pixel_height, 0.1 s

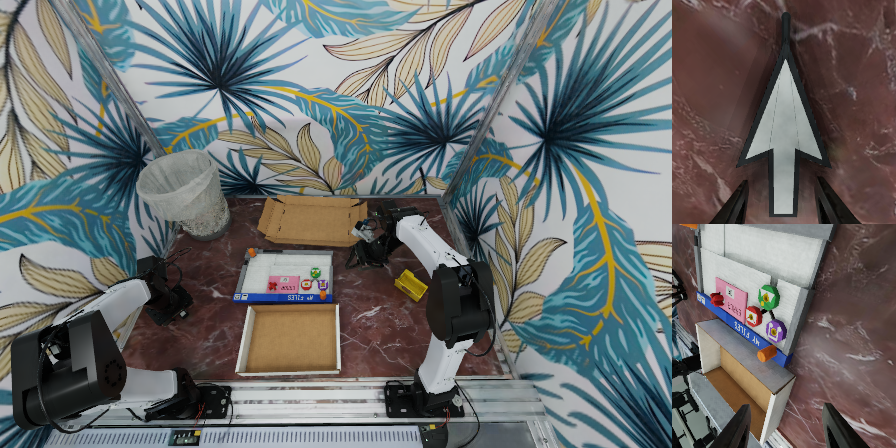R 67 671 370, -61 79 -10, 76 61 21, 52. L -479 780 267, -13 98 11, 64 0 77, 46. Camera 798, 1 78 62, 100 -1 0

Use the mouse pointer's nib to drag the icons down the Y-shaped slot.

R355266128500500500501 L180311017499500500487
